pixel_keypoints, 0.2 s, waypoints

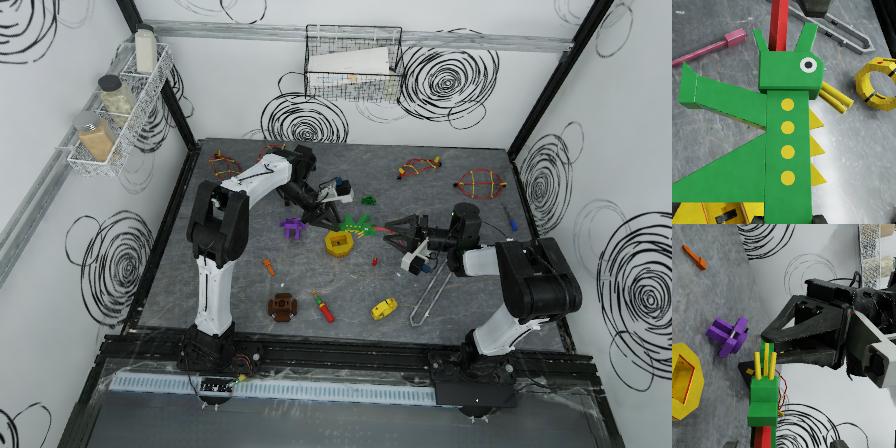R 134 22 900, -98 -12 19, -3 -74 -67, 42. L 2 2 943, 69 62 37, -18 64 -75, 20. Camera 930, 1 -55 -84

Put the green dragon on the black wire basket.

R592517522544521520544498528 L468457500500504508501498492
